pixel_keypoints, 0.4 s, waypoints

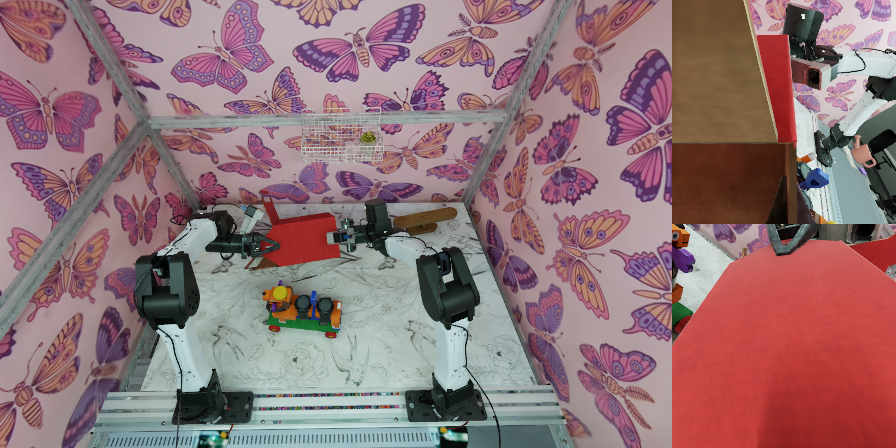R -32 43 905, -96 10 27, -11 -99 0, 4. L -175 64 840, 99 6 12, 11 12 -99, 3. Camera 906, -1 -63 -77

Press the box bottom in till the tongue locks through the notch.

R541511519504525516503510516 L400529503441534509441532498
